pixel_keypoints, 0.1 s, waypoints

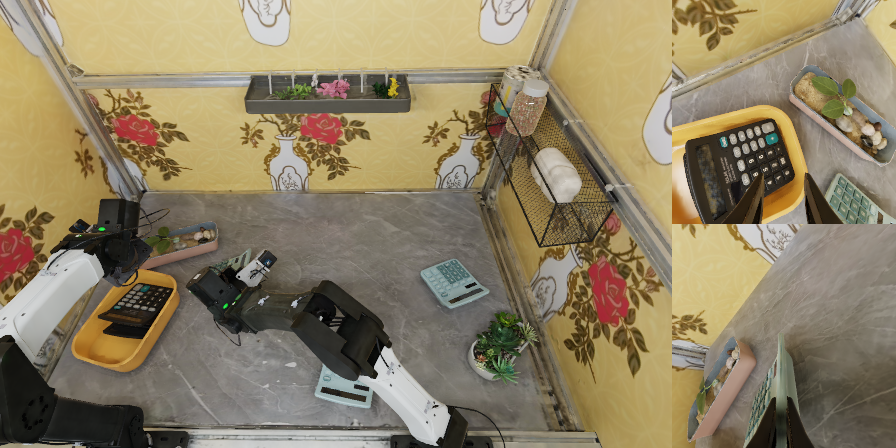R -235 119 931, -9 -35 93, 67 67 32, 7. L -472 87 841, -41 18 90, 53 -75 39, 30. Camera 859, -3 -67 -75

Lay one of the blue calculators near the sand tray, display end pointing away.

R417573521404541509411547511 L287549499302542501284572498
